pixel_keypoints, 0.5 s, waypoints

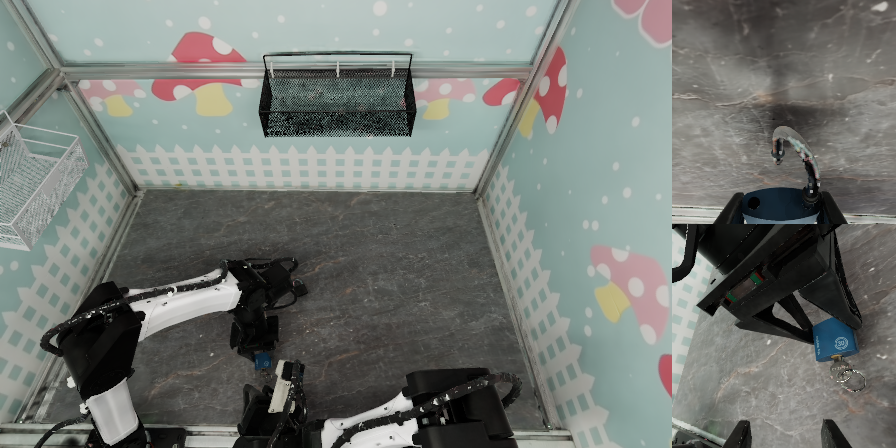R -159 339 737, -51 -28 81, 75 33 58, 39. L -169 299 835, 6 82 58, 99 -13 8, 37. Camera 893, 1 -62 -78

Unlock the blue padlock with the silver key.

R438825468411758498443756483 L424644547442693541421697541
